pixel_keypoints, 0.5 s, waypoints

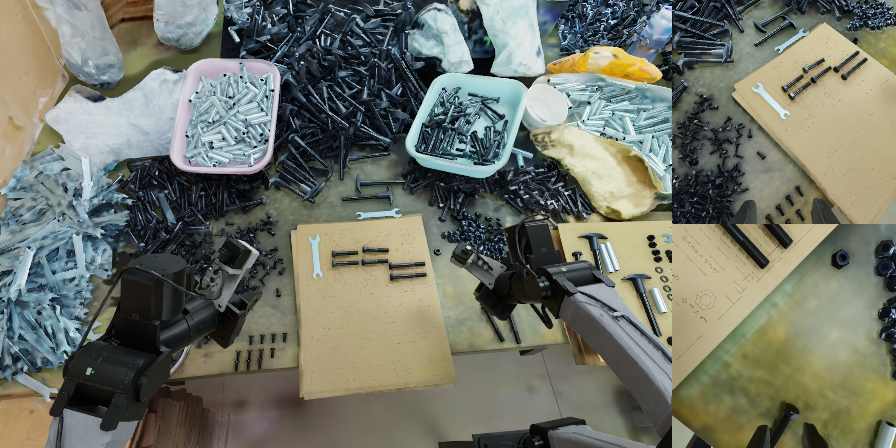R 293 132 801, -16 20 97, 64 -73 26, 21. L -140 105 629, 45 -19 87, 80 52 -30, 34. Camera 870, -1 -48 -88

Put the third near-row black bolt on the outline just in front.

R695629528655624532670615524 L354644499425614499399583501
